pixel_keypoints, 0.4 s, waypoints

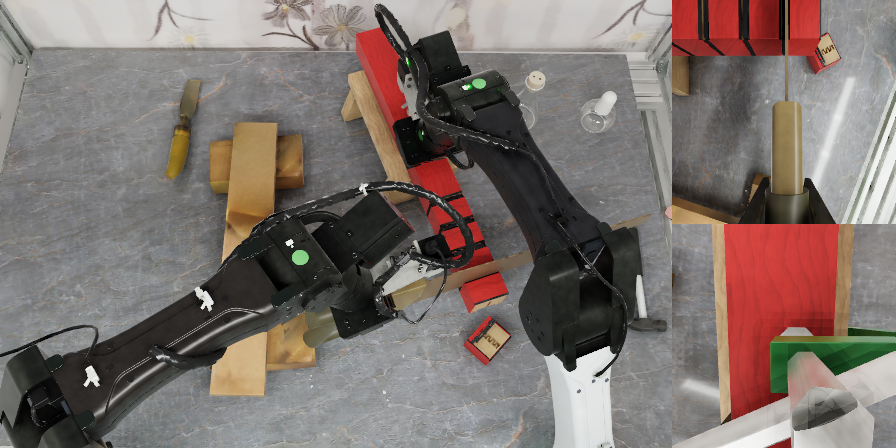R 127 -116 958, -10 9 99, 95 -30 12, 50. L 51 94 798, 39 26 89, 31 87 -39, 25. Camera 958, -1 -40 -92

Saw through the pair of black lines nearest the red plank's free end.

R604360508575392509593384504 L414634471453692477447652474
